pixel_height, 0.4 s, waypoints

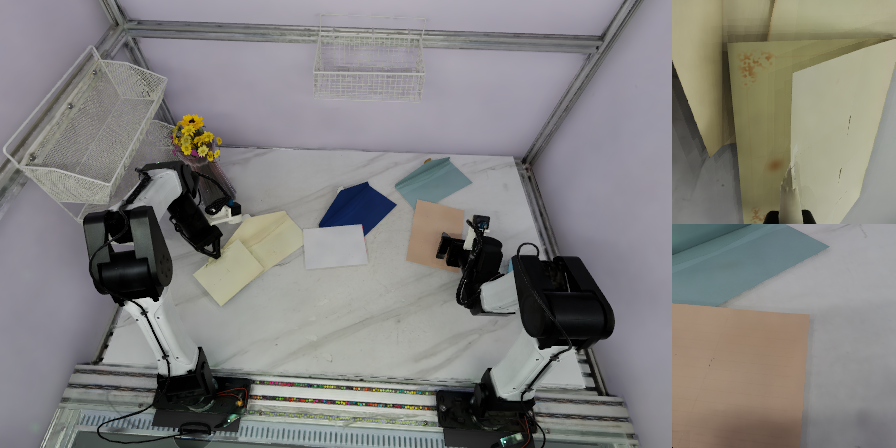R 344 810 478, 11 44 89, 99 3 -14, 94. L -304 782 419, 23 95 -23, 70 -32 -64, 8. Camera 848, 0 84 54, 100 0 0

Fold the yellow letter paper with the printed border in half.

R463239038 L217256039501501499492
